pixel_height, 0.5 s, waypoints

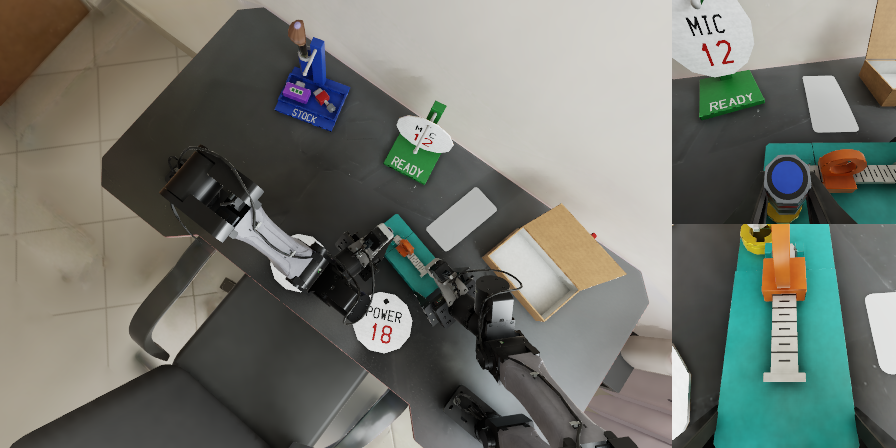R 214 932 48, -43 74 52, 78 2 62, 82. L 101 881 146, 73 34 59, 63 1 -78, 28. Camera 952, 0 98 19, 100 0 0

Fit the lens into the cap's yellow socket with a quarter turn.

R434286014498501498483 L381234057496501503483
